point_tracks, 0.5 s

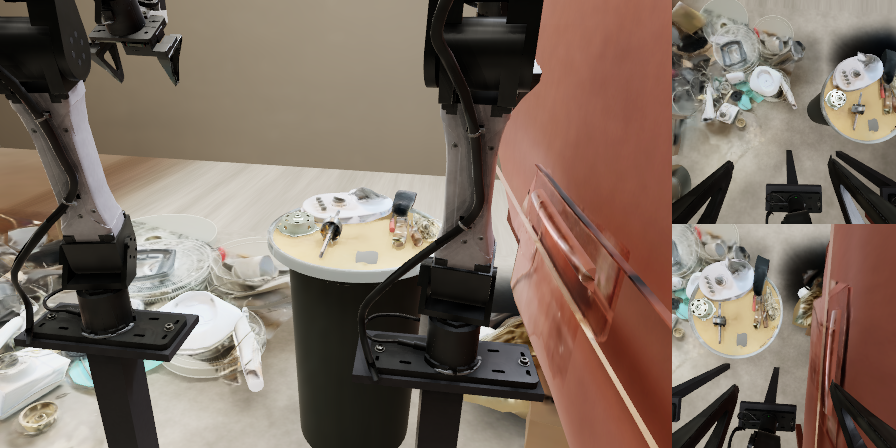R 220 -187 747, 5 66 75, 100 1 -7, 92. L -316 -248 813, 5 61 79, 99 8 -13, 92. Camera 404, 0 -92 -38
0: (495.1, 26.7, 0.657)
1: (442.6, 102.5, 0.751)
2: (516.9, 102.2, 0.742)
10: (117.4, 6.5, 0.718)
11: (178.5, 77.0, 0.805)
12: (115.7, 74.4, 0.820)

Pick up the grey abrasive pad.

0: (453.5, 71.4, 0.712)
1: (407.8, 148.5, 0.766)
2: (457.5, 135.5, 0.815)
